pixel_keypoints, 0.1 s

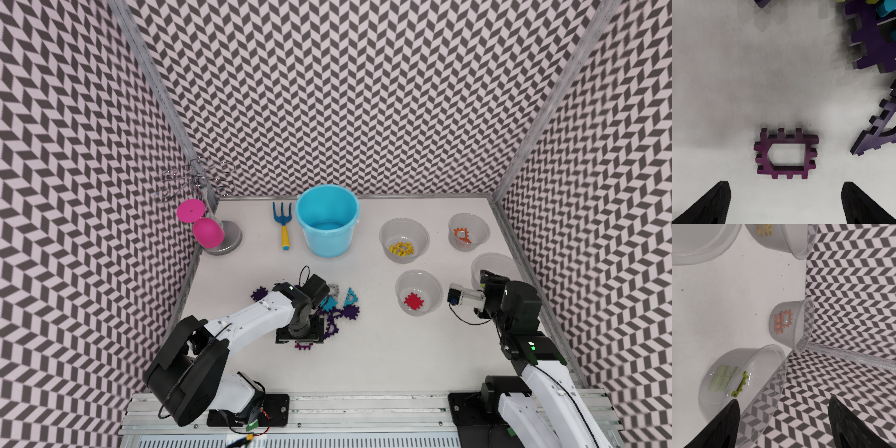R 400 161 808, 8 -38 92, 1 -93 -38, 63. L -94 322 835, 1 63 78, 100 0 -1, 79. Camera 892, -1 -63 -78

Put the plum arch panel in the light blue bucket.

R665630498642607500649566495 L463648530487670527451670529
